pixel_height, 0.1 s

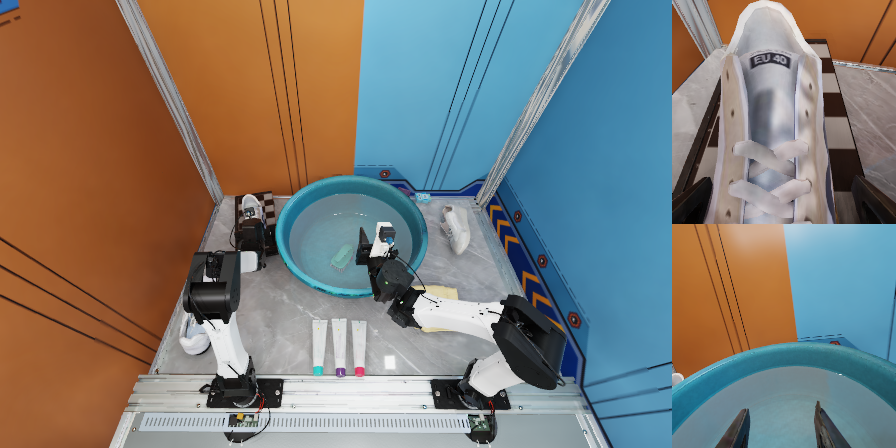R 95 609 476, -11 -8 99, 98 15 12, 45. L -296 812 640, -22 49 85, 97 1 25, 95. Camera 882, 0 77 64, 100 0 0

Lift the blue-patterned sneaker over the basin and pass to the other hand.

R370231274500500500501 L257228071504501500501
